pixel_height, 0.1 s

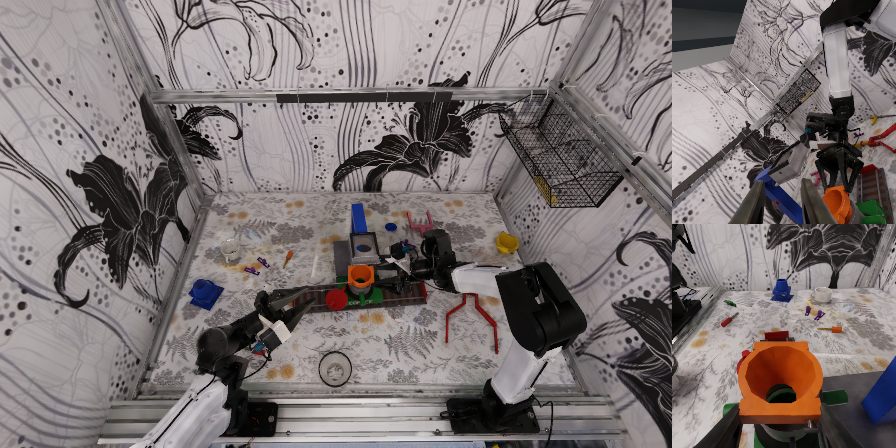R 102 762 449, -97 26 2, 3 3 100, 53. L -66 599 303, 87 -30 39, 48 70 -53, 27. Camera 897, -1 77 64, 100 1 0

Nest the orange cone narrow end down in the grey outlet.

R376275127503501501460 L307297298500500500501
